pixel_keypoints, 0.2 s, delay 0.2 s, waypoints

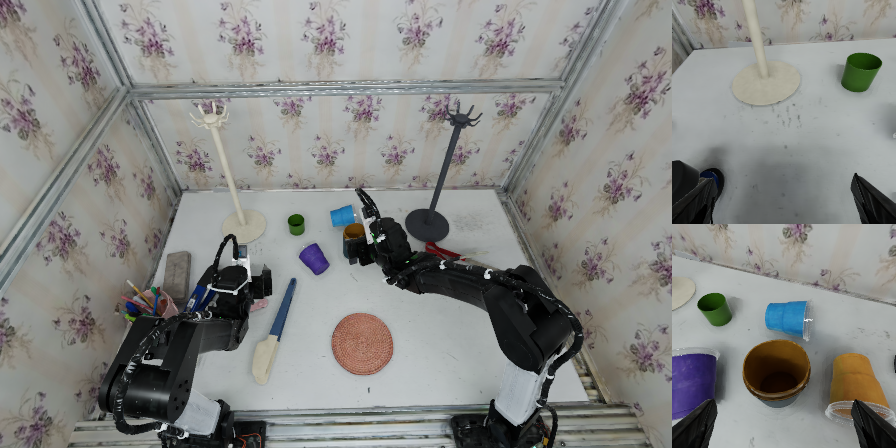R 77 37 941, -31 -28 91, 93 -28 23, 93. L -237 122 934, -10 -41 90, 99 -1 10, 93. Camera 877, 0 -64 -77

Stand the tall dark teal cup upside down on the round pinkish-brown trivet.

R539543547502529543539512542
